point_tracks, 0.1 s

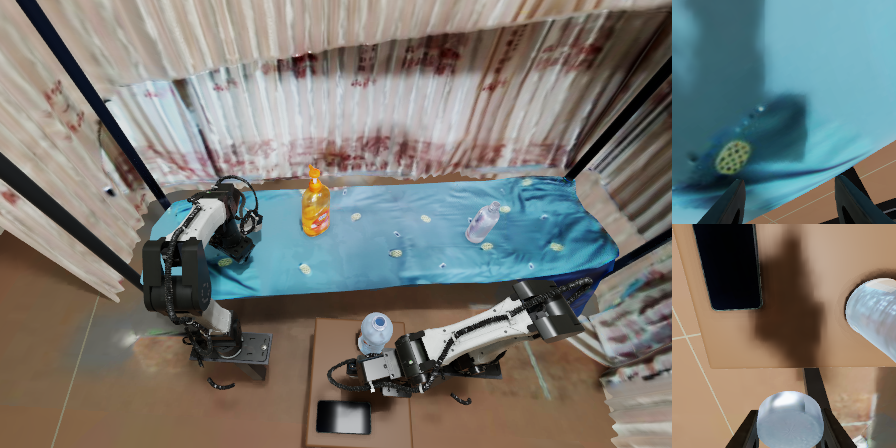R 133 388 819, -6 56 82, 7 -82 57, 37. L -289 94 957, -3 58 81, 84 45 -30, 56. Camera 1385, 2 -55 -83
0: (399.9, 368.8, 0.720)
1: (389.3, 390.9, 0.802)
2: (388.9, 366.0, 0.835)
10: (228.0, 233.1, 0.859)
11: (247.7, 262.3, 0.945)
12: (228.2, 249.9, 0.968)

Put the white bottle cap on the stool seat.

0: (401.1, 377.3, 0.736)
1: (390.1, 390.3, 0.829)
2: (389.0, 381.7, 0.840)
10: (216.8, 222.4, 0.865)
11: (238.5, 251.4, 0.953)
12: (217.5, 241.4, 0.971)
